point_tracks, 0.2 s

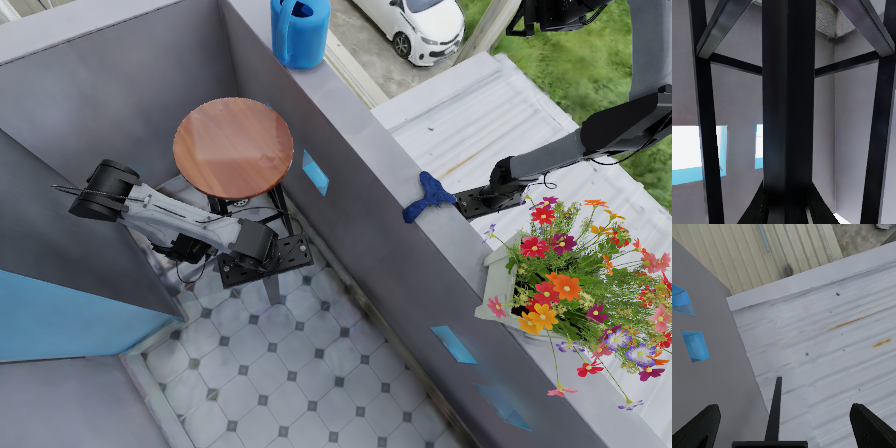R 420 -428 730, -26 -12 96, 95 -23 23, 92. L -333 -32 1012, 25 -60 76, -93 -36 2, 21. Camera 777, 14 -34 -93
0: (581.6, -1.0, 0.615)
1: (507.3, 30.6, 0.718)
2: (549.2, 25.4, 0.743)
10: (204.2, 238.8, 0.921)
11: (219.6, 211.1, 1.012)
12: (232.3, 216.0, 1.011)

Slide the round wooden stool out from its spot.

0: (581.6, -1.1, 0.615)
1: (507.4, 30.5, 0.717)
2: (549.3, 25.2, 0.743)
10: (216.3, 242.1, 0.915)
11: (234.7, 214.3, 1.003)
12: (240.9, 216.1, 1.000)
